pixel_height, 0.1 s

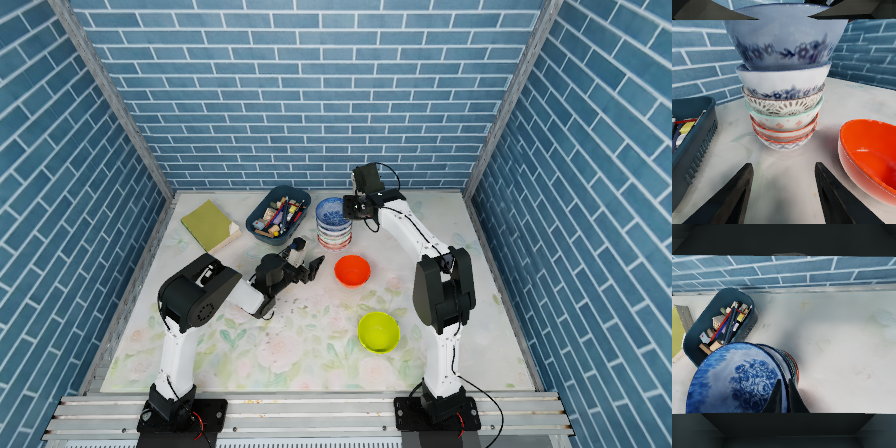R 50 706 640, -27 75 60, 96 21 17, 9. L -66 815 553, 63 18 75, 77 0 -64, 64. Camera 883, 0 77 64, 100 0 0

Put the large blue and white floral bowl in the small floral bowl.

R351212158499499499491 L314253068500500500501
